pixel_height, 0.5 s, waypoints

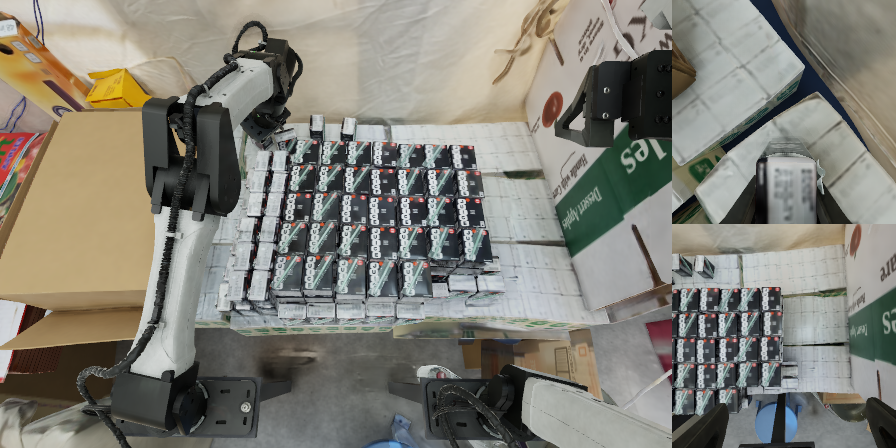R 283 250 230, 1 89 46, 100 0 -3, 94. L -189 585 527, -37 88 29, 62 1 78, 33. Camera 642, -1 90 43, 100 1 0

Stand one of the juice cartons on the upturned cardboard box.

R613127392500500500500 L232079217521488496495
